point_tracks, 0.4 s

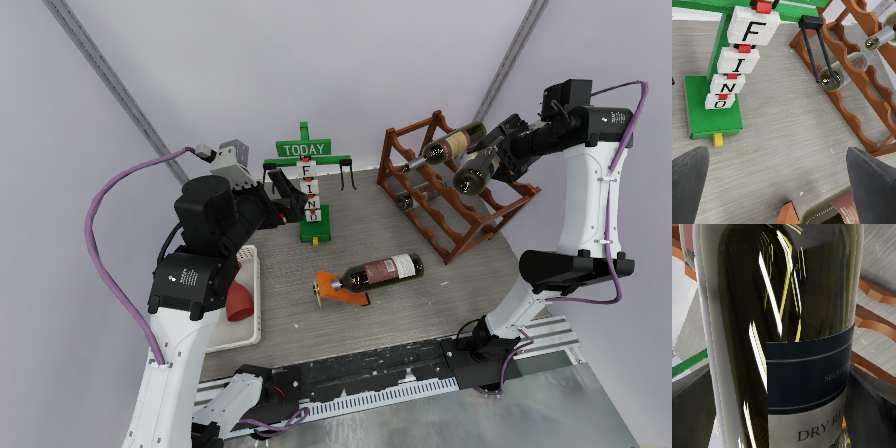R 377 -160 660, -14 -9 99, 61 77 15, 74. L -110 -54 529, 28 -61 74, 91 -8 -41, 88. Camera 824, -1 -54 -84
0: (521.5, 153.6, 0.542)
1: (472.2, 147.3, 0.653)
2: (491.4, 176.8, 0.667)
10: (252.4, 235.5, 0.440)
11: (305.3, 194.6, 0.506)
12: (262.2, 200.9, 0.551)

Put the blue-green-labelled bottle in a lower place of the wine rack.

0: (519.4, 162.3, 0.537)
1: (459.6, 159.7, 0.630)
2: (476.8, 178.1, 0.661)
10: (252.4, 235.4, 0.440)
11: (305.3, 194.6, 0.506)
12: (262.1, 200.8, 0.551)
